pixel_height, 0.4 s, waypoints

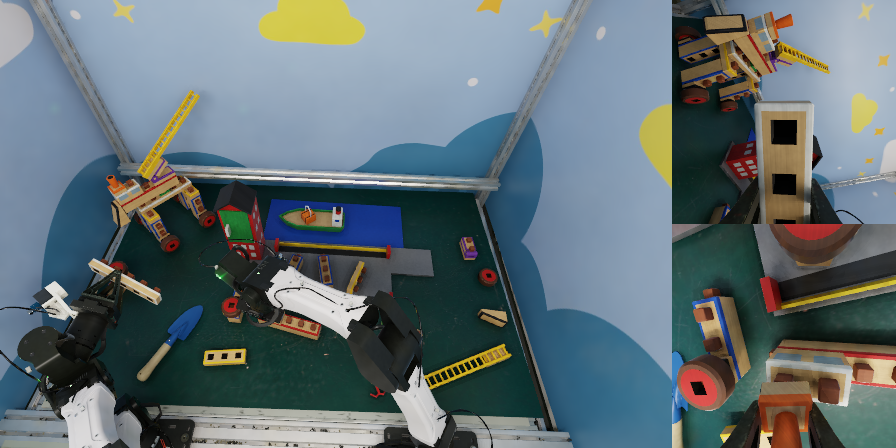R -149 810 382, -15 96 24, 95 21 -24, 30. L -441 684 386, 16 -4 99, 24 -97 -8, 31. Camera 901, 3 78 62, 100 -3 0

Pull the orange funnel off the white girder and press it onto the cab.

R264308098502501501470 L116279217500500500469
